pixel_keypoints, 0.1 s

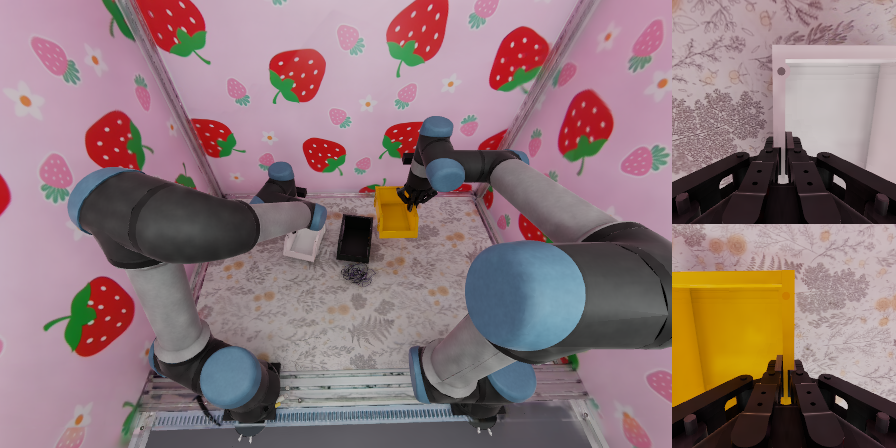R 250 -58 891, 0 63 78, 100 -1 1, 3. L -168 20 1049, 0 63 77, 97 19 -16, 3. Camera 895, 0 -63 -78

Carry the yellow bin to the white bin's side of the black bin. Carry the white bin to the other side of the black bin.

R584433500573474500578474500 L450467473456500476453499474
